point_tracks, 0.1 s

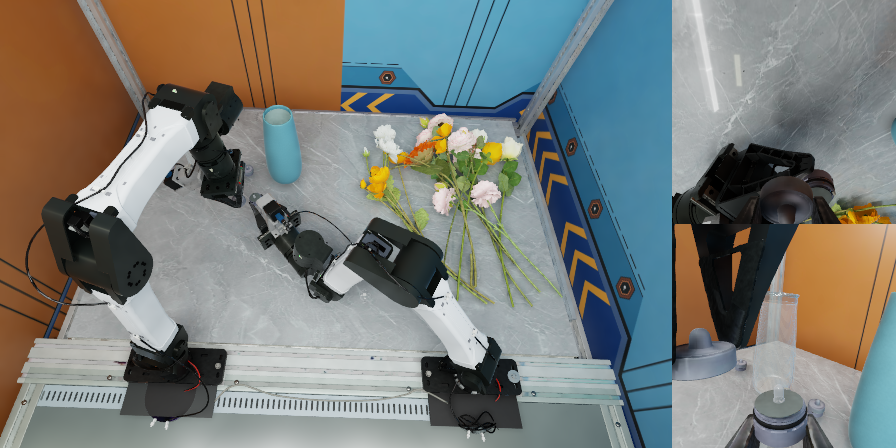R -172 -46 839, -63 -74 23, 77 -59 24, 25. L -205 -55 782, 12 51 85, -3 -86 52, 29. Camera 837, 2 -51 -86
0: (291.2, 243.8, 0.811)
1: (249.8, 209.1, 0.834)
2: (266.7, 197.3, 0.845)
10: (213.9, 159.3, 0.680)
11: (237.9, 187.8, 0.795)
12: (235.4, 207.3, 0.769)

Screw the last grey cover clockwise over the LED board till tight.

0: (285.9, 250.2, 0.813)
1: (247.8, 213.7, 0.837)
2: (255.0, 208.2, 0.842)
10: (212.7, 159.4, 0.676)
11: (236.9, 190.5, 0.787)
12: (235.0, 204.7, 0.769)
